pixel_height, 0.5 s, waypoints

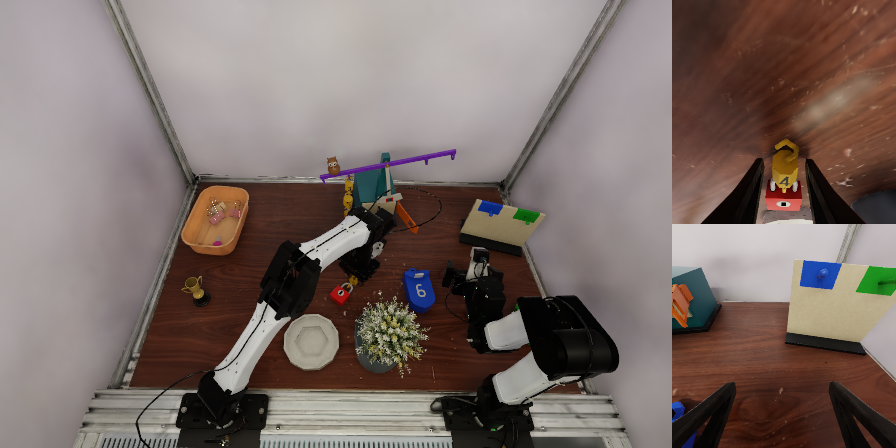R 386 816 501, 16 29 94, 99 -7 -14, 92. L 74 871 491, -5 100 -4, 75 1 -66, 43. Camera 894, 2 79 62, 100 -2 0

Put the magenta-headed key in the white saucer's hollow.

R468266077 L345275074500505514501
